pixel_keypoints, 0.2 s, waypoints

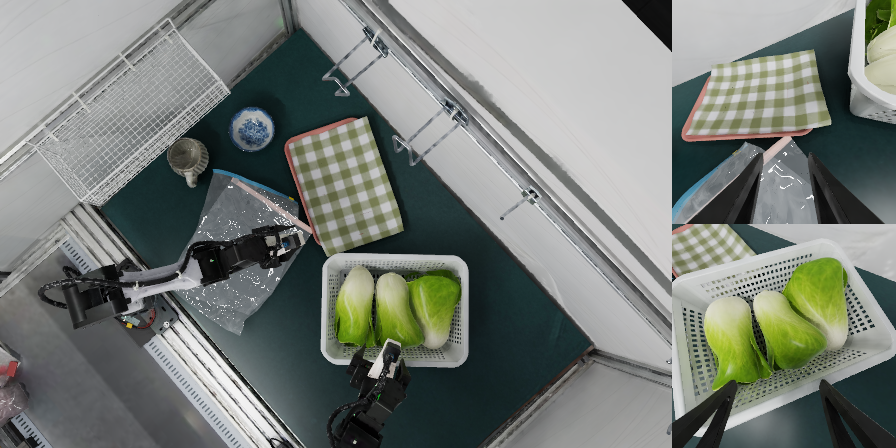R 106 305 1217, 24 -51 83, 93 37 -4, 88. L -106 33 1313, 73 -28 62, 30 95 7, 48. Camera 1398, -1 -9 -100

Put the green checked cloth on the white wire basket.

R531732497513667500556684505 L427549500469551503464516503
